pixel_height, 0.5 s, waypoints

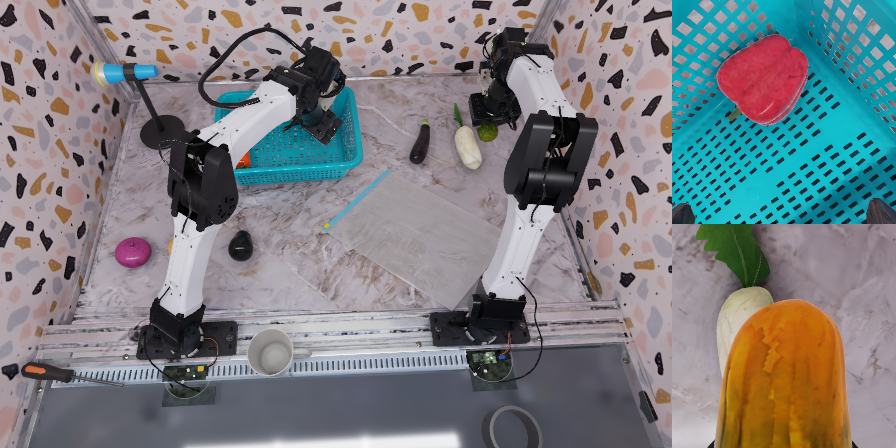R 363 722 662, 11 96 24, 99 -12 4, 46. L -49 722 660, 6 87 48, 81 24 -54, 85. Camera 842, 0 88 47, 100 0 0

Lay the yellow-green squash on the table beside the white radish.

R509139052510497500489 L316116132508501499501
